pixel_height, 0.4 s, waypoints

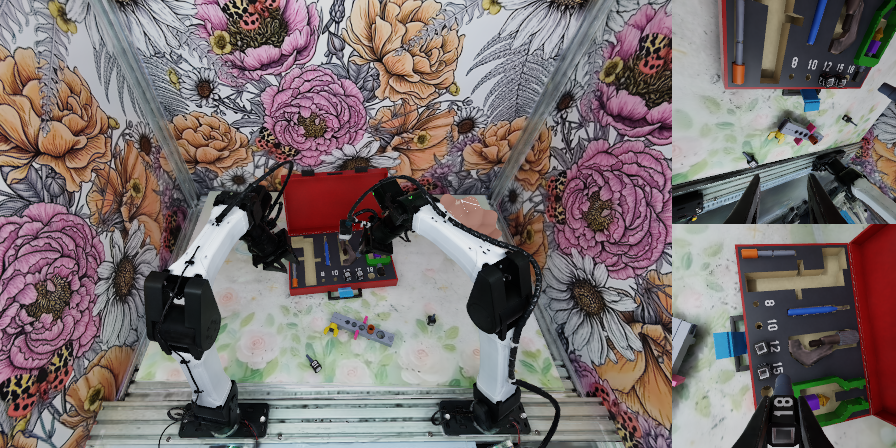R 82 712 522, -46 88 14, 1 -15 99, 21. L -114 695 454, 50 87 -4, 84 -47 29, 33. Camera 881, 1 76 65, 100 -1 0

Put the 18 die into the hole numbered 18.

R373259120481519453479 L269281187555554546501
